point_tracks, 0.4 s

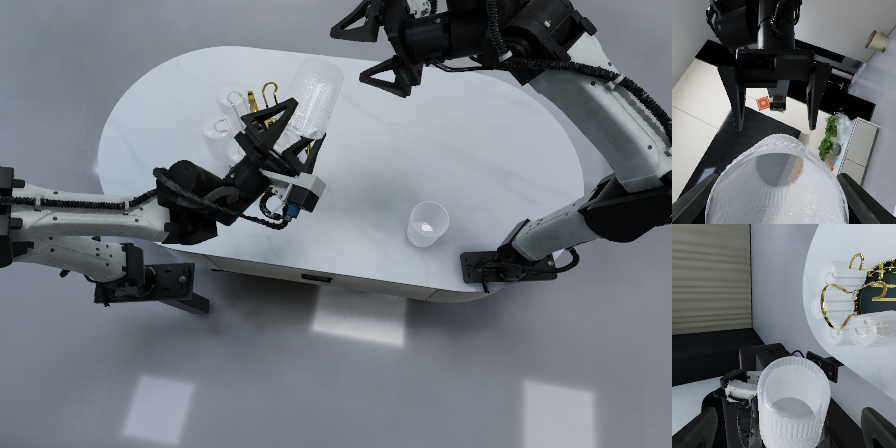R 26 -244 567, -87 -3 49, 45 31 84, 93. L -45 -149 576, 71 -69 -11, 44 31 84, 78. Camera 854, -2 -35 -94
0: (436.9, 38.5, 0.508)
1: (336.3, 26.2, 0.519)
2: (369.1, 79.3, 0.614)
10: (248.8, 180.0, 0.589)
11: (320.8, 139.0, 0.617)
12: (287.0, 103.3, 0.535)

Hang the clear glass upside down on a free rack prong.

0: (437.0, 38.8, 0.509)
1: (336.3, 26.3, 0.519)
2: (369.1, 79.6, 0.615)
10: (248.7, 179.0, 0.587)
11: (319.4, 136.0, 0.611)
12: (287.4, 102.8, 0.535)
